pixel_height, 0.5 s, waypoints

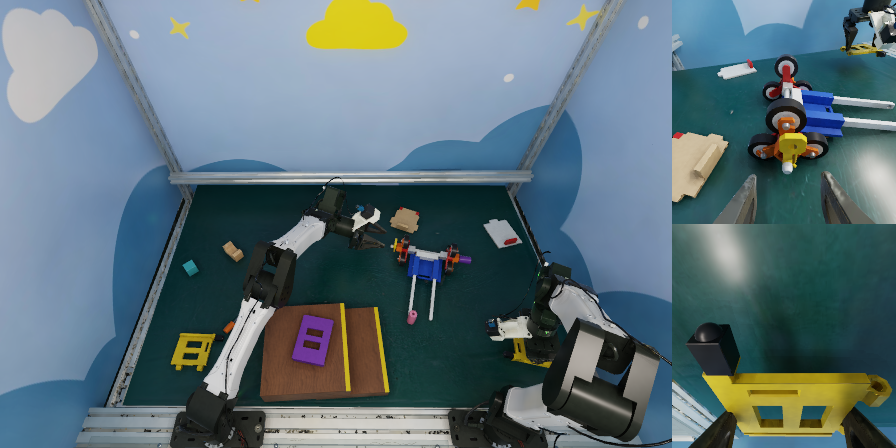R 470 845 297, 20 98 -10, 20 6 98, 76. L 125 822 609, 95 25 -19, -21 3 -98, 44. Camera 892, -1 78 63, 100 1 0

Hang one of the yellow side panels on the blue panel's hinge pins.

R529331075506512502460 L368236083500500501501
